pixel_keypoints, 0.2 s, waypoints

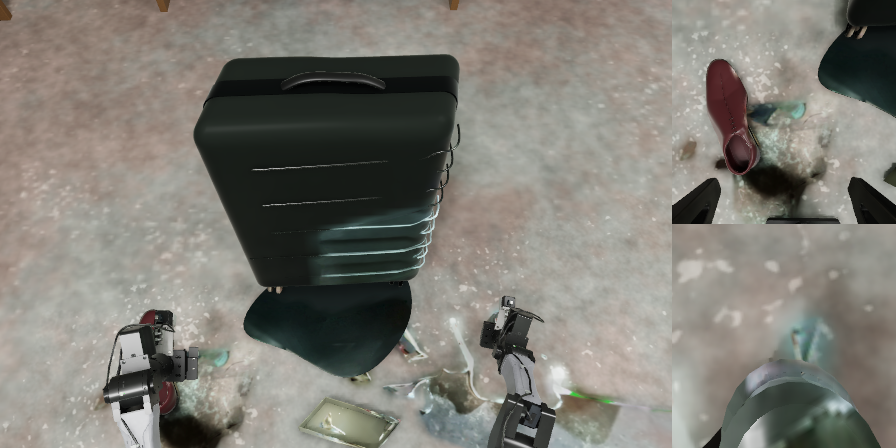R 450 300 1417, 11 -7 99, 98 18 -9, 49. L -364 297 1130, 1 2 100, 100 0 -1, 92. Camera 1436, -1 -46 -89

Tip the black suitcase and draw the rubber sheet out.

R666673499648650498665654499
